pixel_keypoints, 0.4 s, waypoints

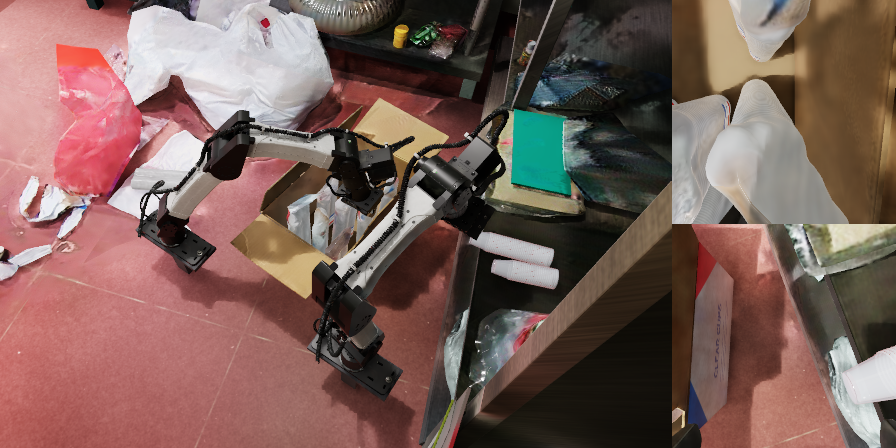R 234 -26 1028, 26 14 95, 81 50 -30, 94. L 77 -37 1324, 23 46 86, 75 47 -46, 36. Camera 1314, 1 -54 -84

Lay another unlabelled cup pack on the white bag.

R614464500 L515397424531438436525433425
